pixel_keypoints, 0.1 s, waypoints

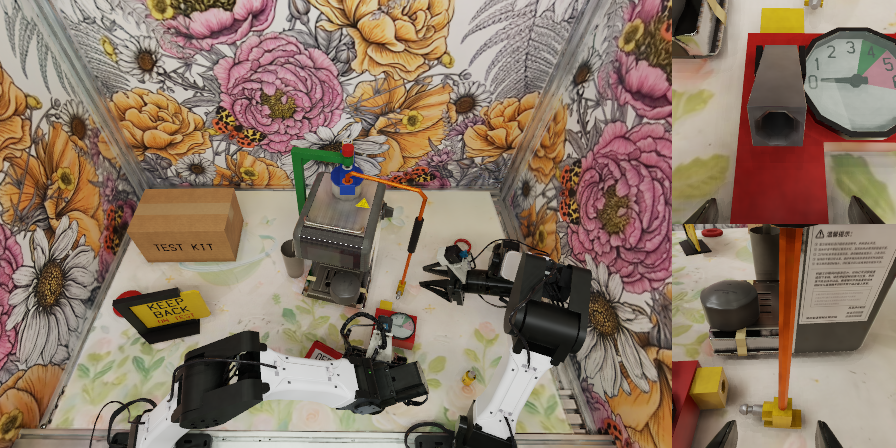R 221 128 911, -89 -3 46, 33 -73 59, 44. L 96 297 855, 17 -8 98, 97 18 -15, 73. Camera 883, -1 -64 -77

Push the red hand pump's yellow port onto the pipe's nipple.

R643586499588593502593565498 L539728515564698512522682513
